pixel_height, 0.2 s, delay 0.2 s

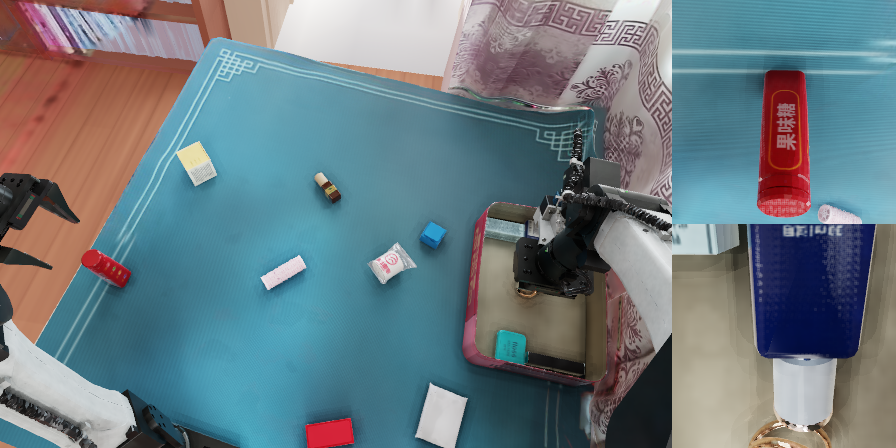R 303 673 209, 0 100 0, 98 0 -21, 31. L -384 567 237, 36 93 -10, 28 -1 96, 67. Camera 699, 0 91 42, 100 0 0

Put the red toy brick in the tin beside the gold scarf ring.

R533282036500500500515 L056241132500500500501
